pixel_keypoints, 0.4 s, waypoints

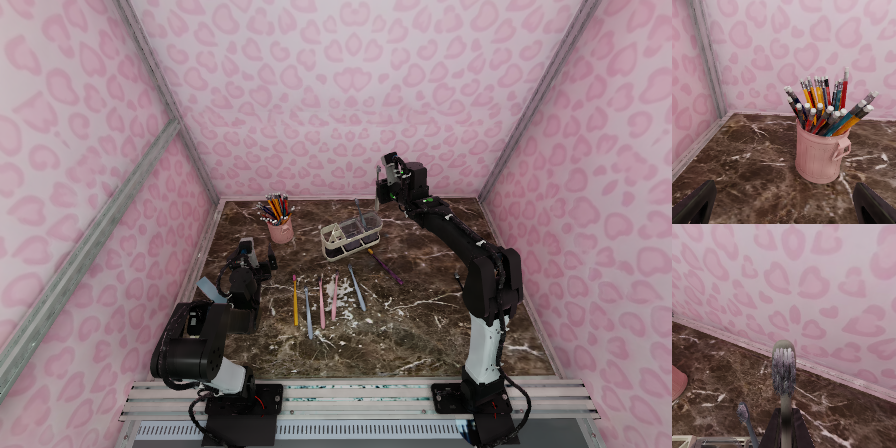R 143 -137 919, -41 -40 82, 90 -31 30, 7. L -258 76 885, -12 -73 68, 99 -8 8, 92. Camera 889, -1 -63 -77

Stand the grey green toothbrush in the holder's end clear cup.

R560485569538466561543463558
